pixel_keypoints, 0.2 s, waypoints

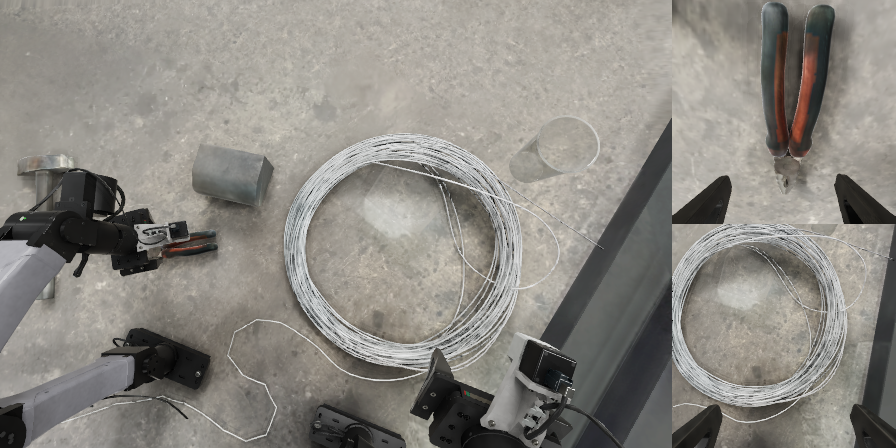R 169 182 372, 22 -34 92, 93 36 -9, 92. L -398 44 669, 3 14 99, 23 96 -14, 77. Camera 727, -4 -13 -99

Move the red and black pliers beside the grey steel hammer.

R665873500 L280525490324568490319497493
